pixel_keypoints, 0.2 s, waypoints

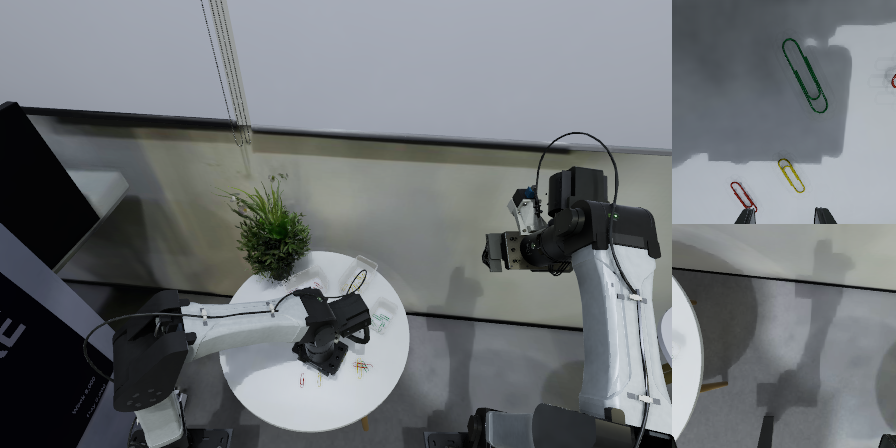R 340 67 629, 1 26 97, 100 1 -1, 92. L -32 312 728, 1 64 77, 88 36 -31, 28. Camera 806, 1 -70 -72

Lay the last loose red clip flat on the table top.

R711534500 L510665510517713492505681517
